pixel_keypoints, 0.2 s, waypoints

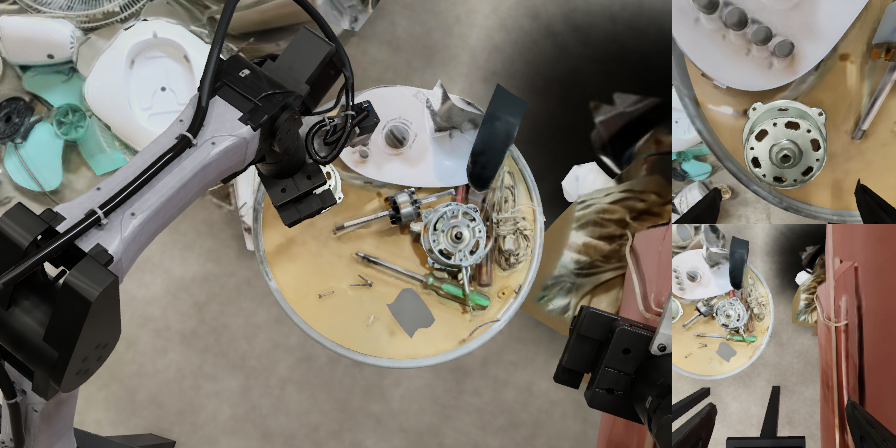R 244 97 584, 14 -19 97, 95 29 -8, 92. L -49 -56 876, 13 23 96, 44 85 -27, 92. Camera 887, 0 -26 -97

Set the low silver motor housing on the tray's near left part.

L444375494486482496446365494
